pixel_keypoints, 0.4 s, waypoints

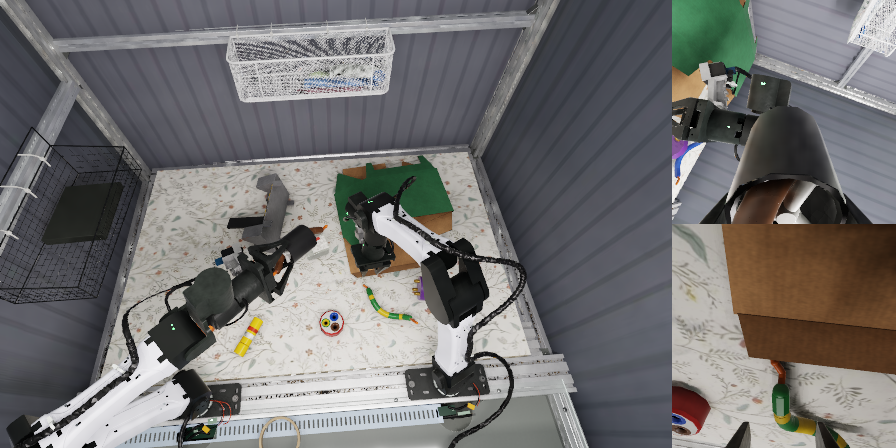R 91 129 955, -3 68 73, 97 -16 19, 36. L -104 63 732, 64 -54 55, -11 -77 -63, 57. Camera 962, -1 -51 -86

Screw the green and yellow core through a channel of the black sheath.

R539537506527587494543582494 L406601500449536518452555483
